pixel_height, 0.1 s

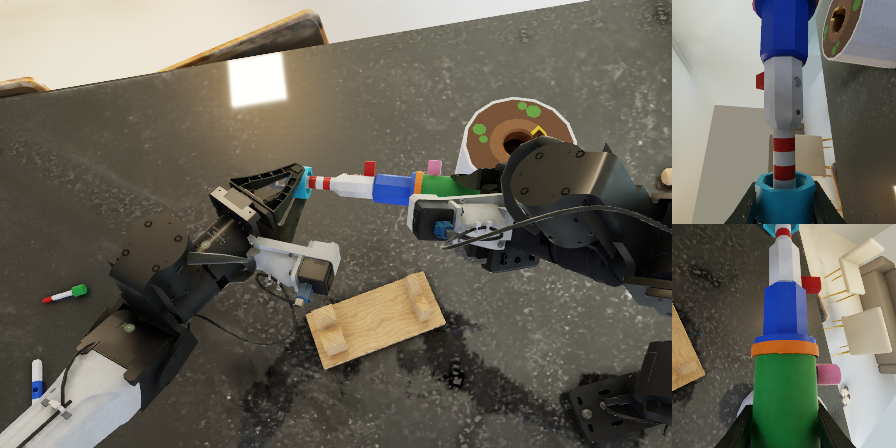R 85 559 259, -55 62 56, 12 -61 79, 40. L -92 569 288, 65 15 75, 2 98 -21, 34. Camera 844, -8 92 38, 100 8 0

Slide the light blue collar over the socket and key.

R460197286500500500460 L303182277500499499466
